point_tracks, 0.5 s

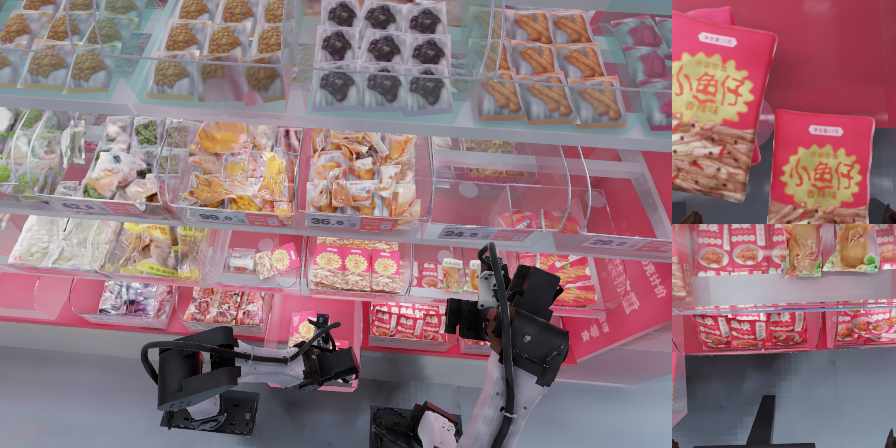R 270 181 698, 4 11 99, 99 10 -5, 92. L -35 346 955, 9 8 99, 99 6 -9, 81. Camera 1065, 2 -57 -82
0: (498.4, 326.6, 0.579)
1: (444.5, 312.7, 0.701)
2: (501.9, 319.0, 0.695)
10: (316.7, 366.4, 0.836)
11: (341.6, 353.9, 0.950)
12: (304.7, 350.6, 0.960)

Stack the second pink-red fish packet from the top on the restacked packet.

0: (498.5, 326.6, 0.579)
1: (444.5, 312.6, 0.701)
2: (502.0, 318.9, 0.695)
10: (308.9, 366.5, 0.813)
11: (332.3, 350.4, 0.931)
12: (294.7, 347.4, 0.934)
